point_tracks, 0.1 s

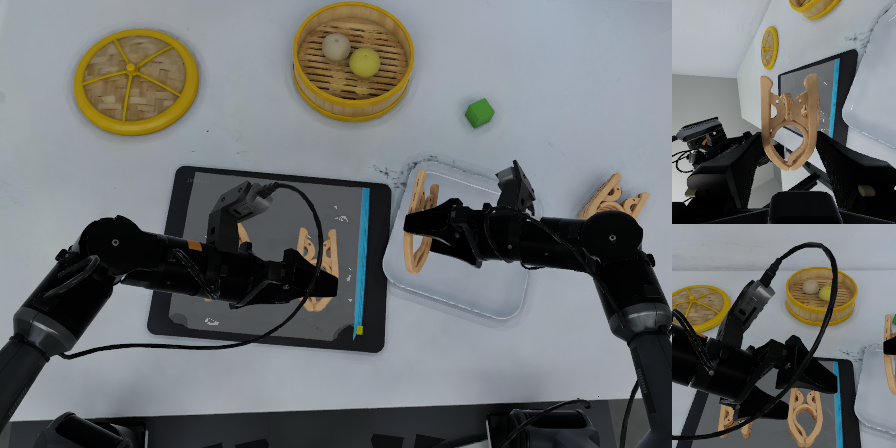R 114 11 745, -84 -2 54, 50 34 80, 68. L -39 75 678, 83 22 50, -54 18 82, 99. Camera 901, 5 -35 -94
0: (520.9, 235.9, 0.680)
1: (411.6, 220.7, 0.710)
2: (438.1, 243.3, 0.780)
10: (203.9, 269.5, 0.618)
11: (278.3, 292.7, 0.727)
12: (329.6, 283.8, 0.630)

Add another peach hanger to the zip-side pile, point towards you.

0: (509.6, 247.5, 0.662)
1: (397.9, 231.4, 0.677)
2: (417.4, 248.4, 0.749)
10: (198.2, 275.8, 0.598)
11: (287.8, 293.6, 0.699)
12: (329.0, 286.4, 0.592)
